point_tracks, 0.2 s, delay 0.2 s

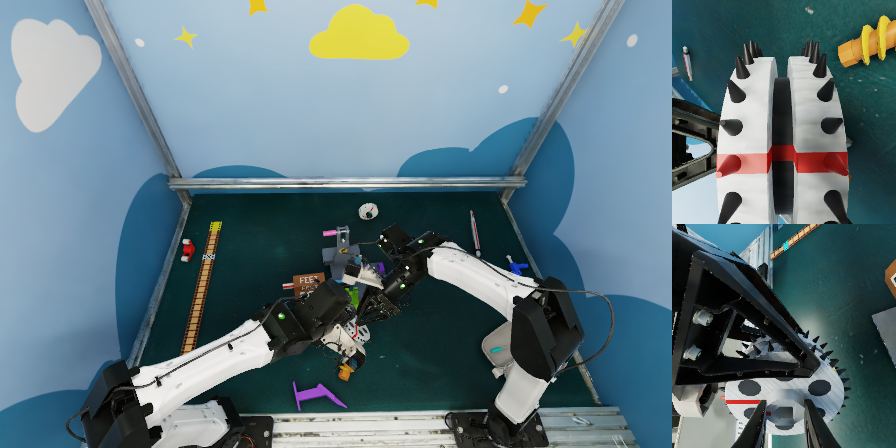R 55 213 774, -69 70 19, 0 -26 97, 29. L 6 210 782, 36 11 93, -70 69 19, 33. Camera 906, 2 -63 -78
0: (398.4, 282.3, 0.751)
1: (360.9, 323.0, 0.750)
2: (359.5, 311.8, 0.797)
10: (316.8, 323.5, 0.671)
11: (330.5, 322.2, 0.787)
12: (346.5, 307.5, 0.777)

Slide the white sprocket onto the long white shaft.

0: (399.9, 283.5, 0.749)
1: (363.1, 326.3, 0.742)
2: (361.1, 312.8, 0.799)
10: (316.8, 323.2, 0.669)
11: (335.4, 317.4, 0.782)
12: (341.5, 311.9, 0.778)
